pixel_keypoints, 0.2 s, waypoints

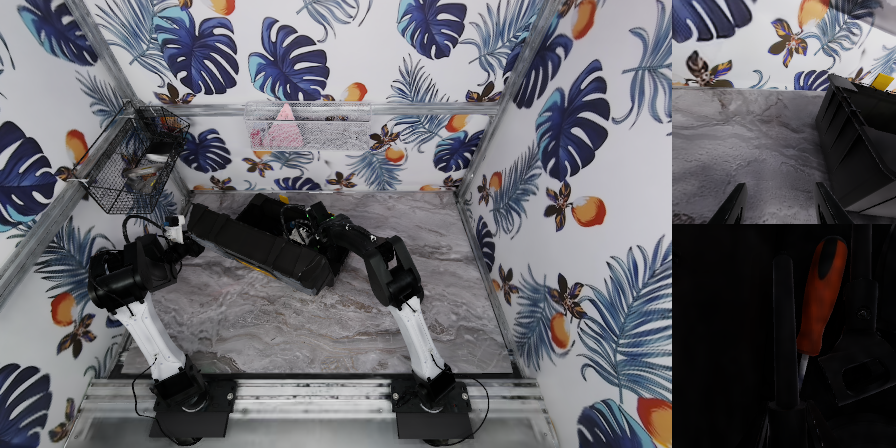R -118 115 993, -58 48 65, 34 -58 74, 26. L -465 29 1018, 44 -57 70, 88 13 -45, 50. Camera 894, 0 -63 -78

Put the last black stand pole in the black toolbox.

R485527502462560495469542507 L340545500374514502362510498
